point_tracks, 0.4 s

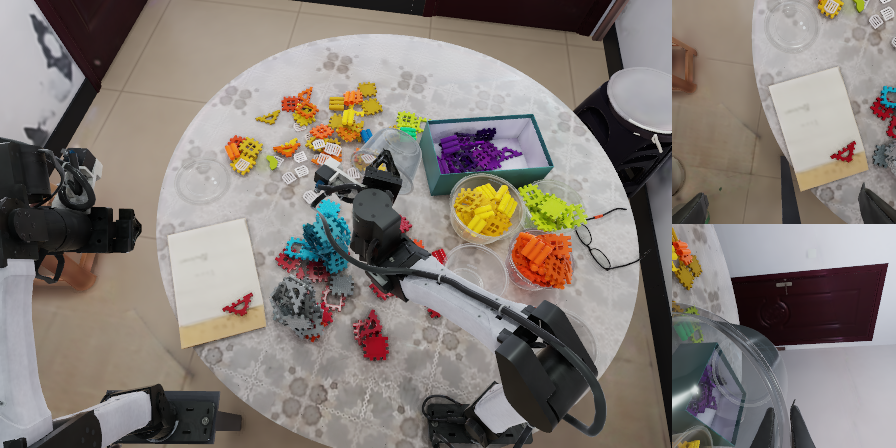R 90 -122 774, 21 -85 49, 12 -47 -87, 8. L -368 7 672, 0 -1 100, 100 1 0, 92. Camera 927, 2 -44 -90
0: (374.5, 212.3, 0.715)
1: (383.3, 162.6, 0.786)
2: (386.6, 153.4, 0.761)
10: (55.9, 230.5, 0.552)
11: (141.1, 229.2, 0.671)
12: (71.4, 228.1, 0.672)

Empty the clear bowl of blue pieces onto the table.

0: (409.7, 220.0, 0.692)
1: (417.8, 171.8, 0.768)
2: (423.2, 165.3, 0.752)
10: (55.9, 230.6, 0.552)
11: (141.1, 229.2, 0.671)
12: (71.4, 228.1, 0.672)
